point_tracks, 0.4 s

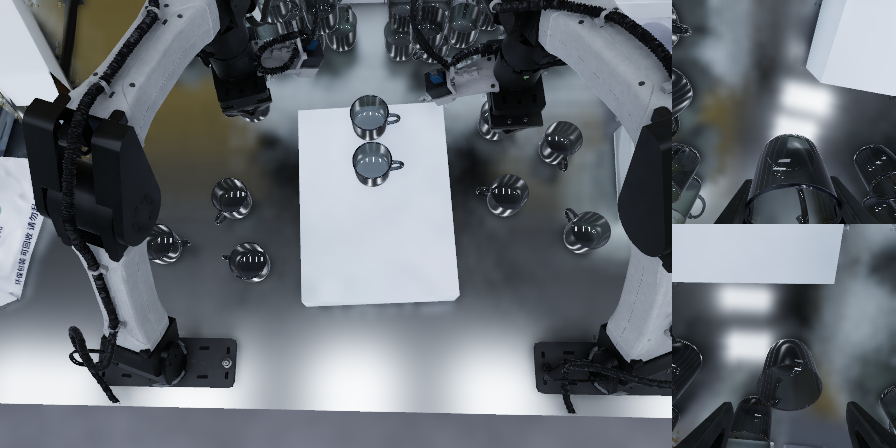R 237 -171 830, 7 26 96, -5 -96 26, 80. L -125 -185 840, 6 27 96, 23 93 -28, 52. Camera 851, -7 -25 -96
0: (521.4, 59.7, 0.714)
1: (506.0, 136.8, 0.816)
2: (497.4, 73.0, 0.843)
10: (230.3, 49.9, 0.725)
11: (254.2, 118.4, 0.830)
12: (245.0, 75.0, 0.850)

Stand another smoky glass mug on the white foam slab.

0: (524.8, 57.5, 0.708)
1: (507.9, 135.4, 0.811)
2: (500.0, 69.9, 0.837)
10: (226.5, 46.5, 0.709)
11: (251.4, 111.7, 0.817)
12: (243.3, 74.0, 0.833)
